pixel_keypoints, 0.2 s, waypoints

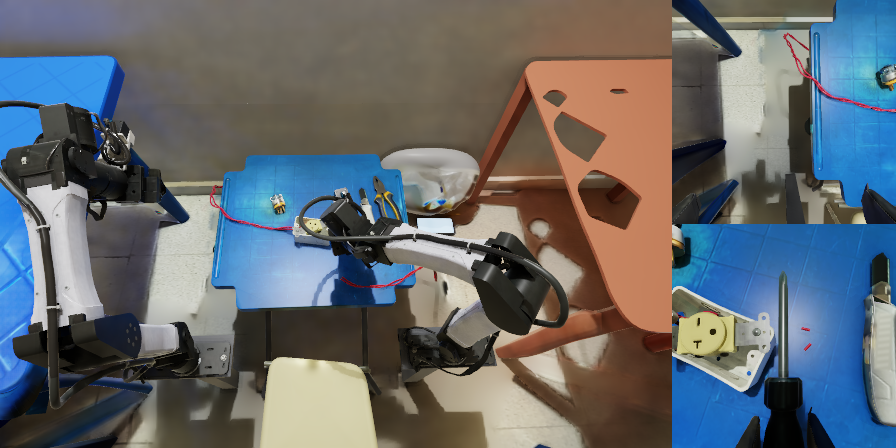R 19 23 928, -20 -10 98, 95 -25 16, 25. L -396 -68 733, -2 4 100, 100 -2 2, 92. Camera 910, 1 -49 -87

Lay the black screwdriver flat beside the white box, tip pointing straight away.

R523543501510528505522526500 L266436500
